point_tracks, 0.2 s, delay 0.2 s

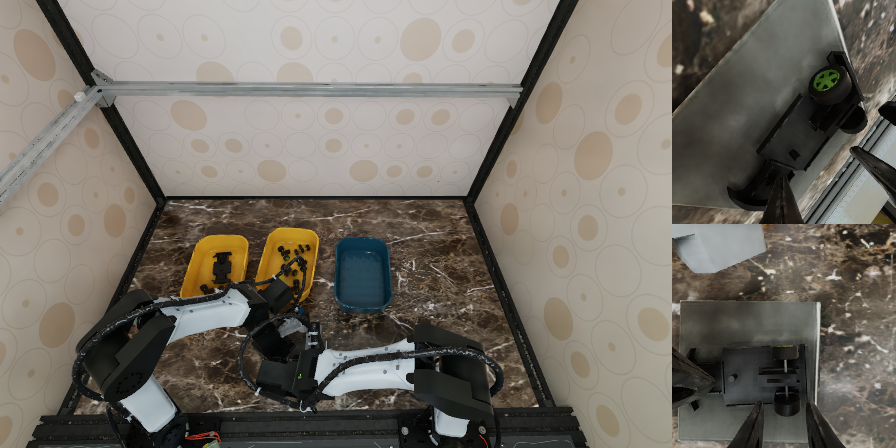R -55 352 785, -3 24 97, 100 2 2, 31. L -123 353 810, 37 81 45, 65 12 -75, 0. Camera 866, 2 -65 -76
0: (311.1, 380.1, 0.669)
1: (302.9, 369.0, 0.785)
2: (323.9, 369.2, 0.786)
10: (264.5, 333.0, 0.757)
11: (289.1, 366.6, 0.803)
12: (284.8, 363.1, 0.818)

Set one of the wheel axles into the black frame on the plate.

0: (312.7, 378.7, 0.660)
1: (303.8, 367.5, 0.775)
2: (324.5, 367.7, 0.777)
10: (264.3, 330.8, 0.750)
11: (290.4, 362.5, 0.801)
12: (286.2, 358.8, 0.816)
